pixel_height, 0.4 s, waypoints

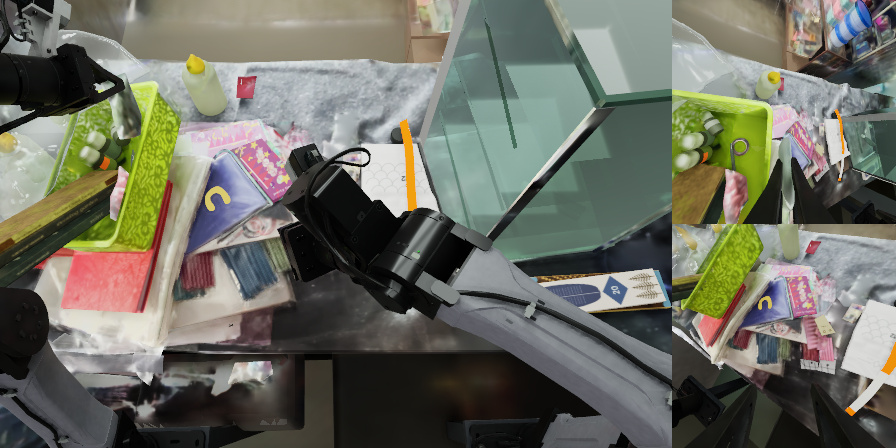R -43 540 213, -44 79 44, 86 21 47, 57. L -324 493 422, 40 73 56, 89 -46 -3, 9. Camera 762, 0 92 39, 100 1 0

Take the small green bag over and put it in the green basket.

R317239218500499494501 L120109181492509508491
